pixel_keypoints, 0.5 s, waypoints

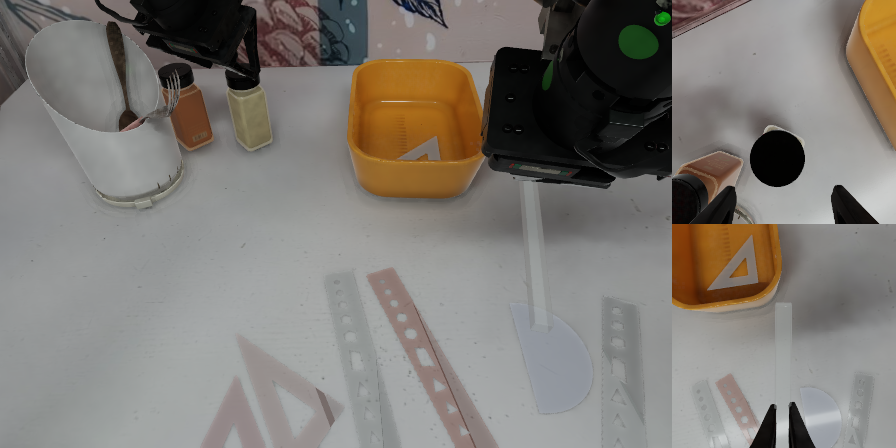R 146 -44 330, 8 26 96, 98 17 -12, 10. L -126 -189 513, 28 27 92, 87 32 -36, 62. Camera 360, -3 -70 -71

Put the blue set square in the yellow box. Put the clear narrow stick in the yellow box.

R780271500681409498707416502 L317133484420252485361231491
